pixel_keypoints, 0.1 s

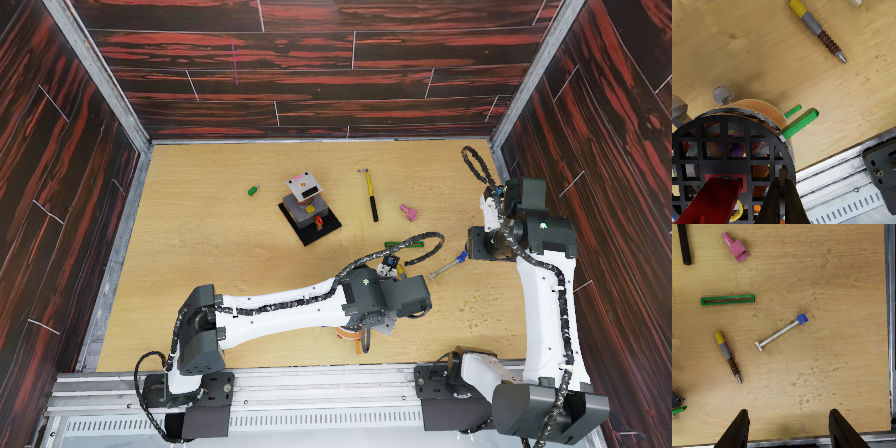R 308 49 794, 0 14 99, 100 3 0, 51. L 78 184 790, 12 24 96, 91 35 -21, 6. Camera 936, 1 -50 -86

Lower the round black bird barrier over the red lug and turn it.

R669527500625533500661535500 L539622506542624508533621505
